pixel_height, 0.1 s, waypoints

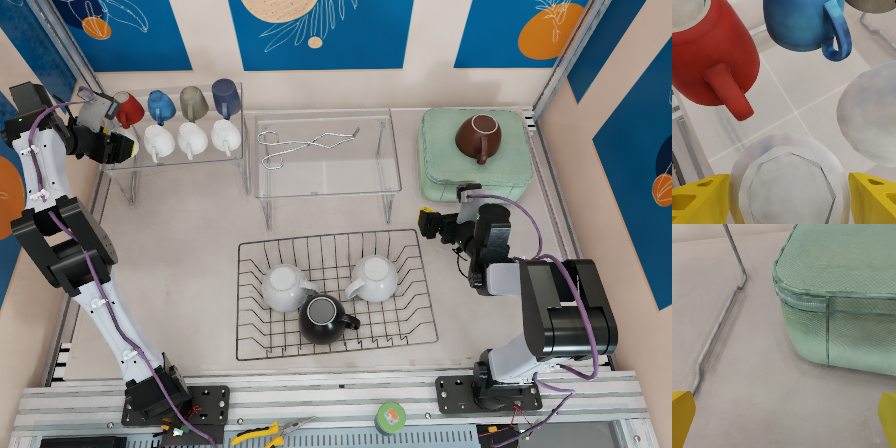R 247 882 536, -28 42 86, 96 17 23, 93. L -478 789 657, 31 73 61, 89 0 -45, 59. Camera 964, 0 87 49, 100 0 0

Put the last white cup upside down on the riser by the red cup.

R446209083500500500500 L118140177500500500460
